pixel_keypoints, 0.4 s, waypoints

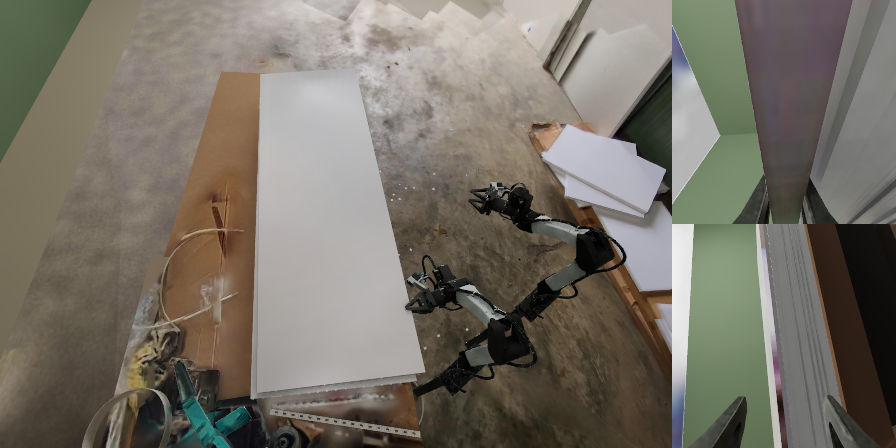R 583 -118 1434, -80 -37 47, 17 61 78, 56. L 260 305 1215, -95 31 -8, 10 51 86, 21. Camera 1402, 0 -52 -85

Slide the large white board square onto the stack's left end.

R664473500637449497634468504 L603622474573645458574641474
